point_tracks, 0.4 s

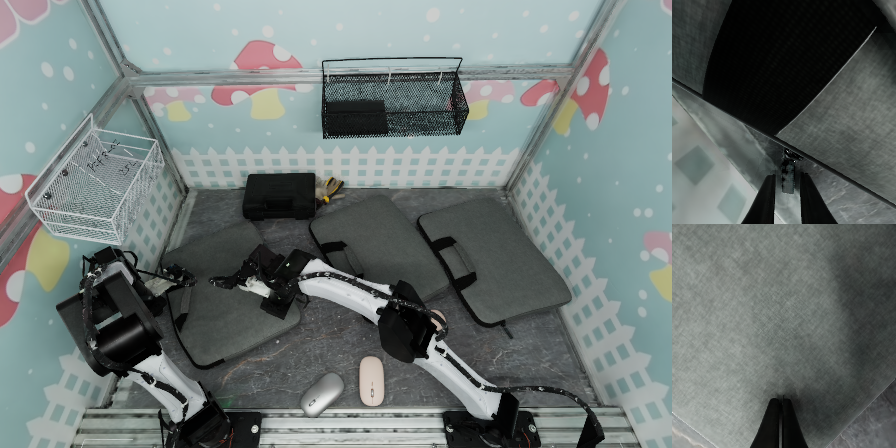R -160 214 908, -32 51 80, 32 -73 60, 0. L -487 231 929, -7 50 87, 81 53 -24, 18. Camera 886, 0 -63 -78
0: (284.0, 288.9, 0.812)
1: (273.4, 308.6, 0.902)
2: (276.6, 302.0, 0.914)
10: (136.1, 295.6, 0.825)
11: (160.1, 313.9, 0.925)
12: (150.4, 305.6, 0.934)

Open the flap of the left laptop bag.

0: (287.2, 293.4, 0.831)
1: (279.5, 314.2, 0.921)
2: (282.7, 307.6, 0.933)
10: (134.3, 294.3, 0.812)
11: (159.3, 312.0, 0.913)
12: (147.5, 302.1, 0.922)
